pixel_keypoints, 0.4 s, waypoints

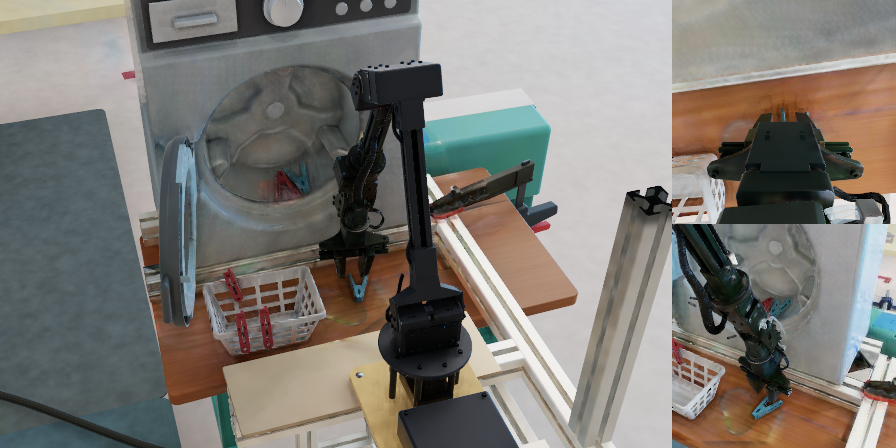R 23 62 1319, -4 68 74, 98 -10 14, 23. Camera 915, 0 -77 -63

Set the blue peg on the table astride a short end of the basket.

R527485482504576482542574480
